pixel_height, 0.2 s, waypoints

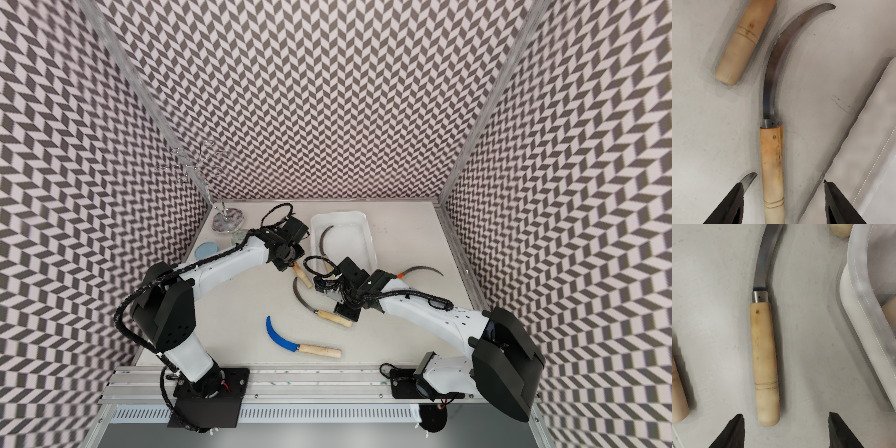R 12 703 235, -34 93 12, 34 0 94, 47. L -171 692 408, -5 91 42, 78 -22 59, 49. Camera 798, -1 78 63, 100 1 0

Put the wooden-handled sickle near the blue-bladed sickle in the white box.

R342306095500500500501 L290257100501498497501
